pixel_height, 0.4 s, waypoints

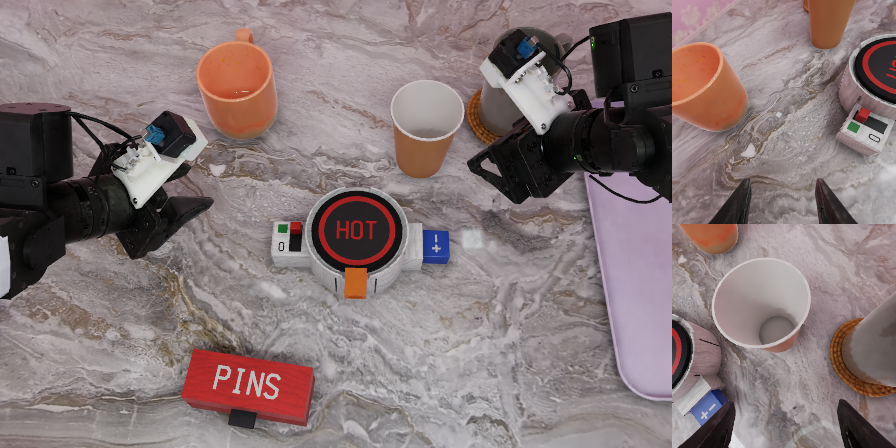R 164 616 398, -48 75 44, 74 8 67, 73. L -174 630 359, 60 61 52, 56 14 -82, 45. Camera 723, -2 89 45, 100 2 0

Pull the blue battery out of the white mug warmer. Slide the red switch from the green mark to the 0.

R481192090510452513493 L238205091486546504489
